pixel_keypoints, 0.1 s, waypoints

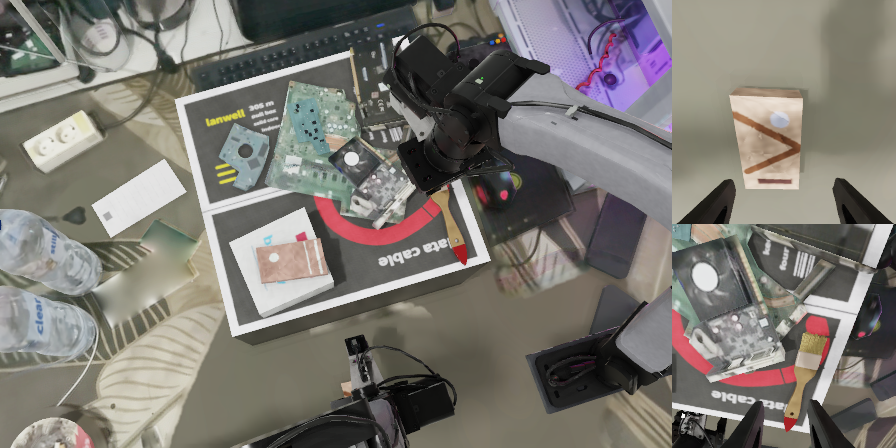R 127 -70 784, -7 20 98, 88 -45 15, 34. L 60 295 922, 5 24 97, 96 -27 2, 73. Camera 1038, 0 -26 -97

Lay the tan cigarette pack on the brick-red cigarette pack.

R617377499577434500608410499 L536787520566766520499795515
